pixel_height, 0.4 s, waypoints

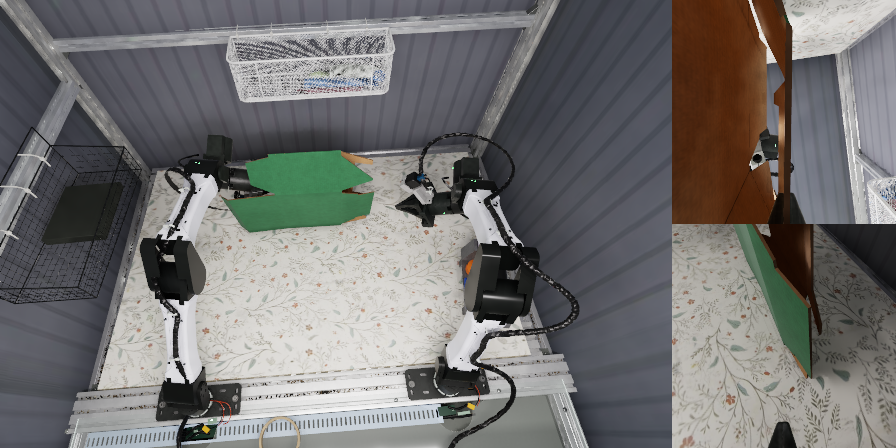R 159 789 515, -83 50 25, 28 -1 96, 0. L -151 762 572, 93 35 11, -6 -16 99, 2. Camera 962, -1 86 51, 100 1 0

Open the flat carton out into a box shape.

R400207174500500500500 L286184165511499503498
